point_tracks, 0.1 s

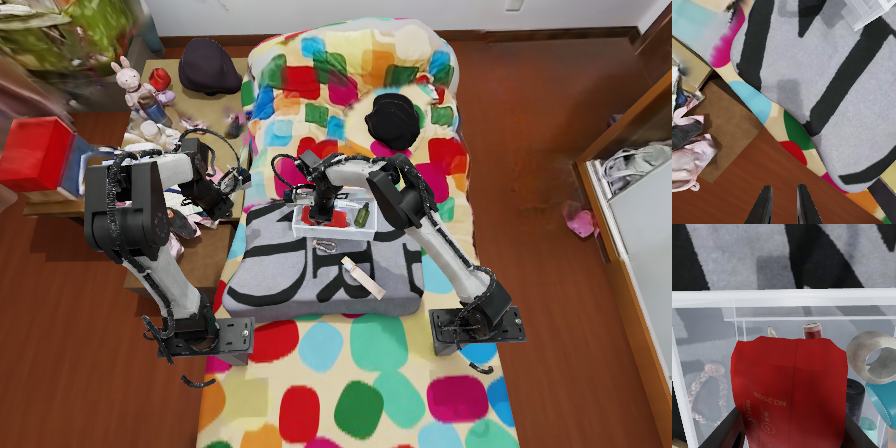R -53 -25 1086, -18 48 86, 8 -86 50, 54. L -297 -30 956, 16 37 92, 67 64 -37, 16. Camera 996, 0 -48 -88
0: (324.9, 194.3, 0.984)
1: (317.5, 226.2, 1.068)
2: (320.0, 205.9, 1.105)
10: (204.6, 193.1, 0.846)
11: (230.4, 217.1, 0.949)
12: (223.0, 208.6, 0.963)

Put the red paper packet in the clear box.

0: (324.2, 193.0, 0.981)
1: (316.8, 222.4, 1.070)
2: (319.0, 206.0, 1.099)
10: (204.7, 193.1, 0.846)
11: (230.4, 217.1, 0.949)
12: (222.9, 208.6, 0.963)
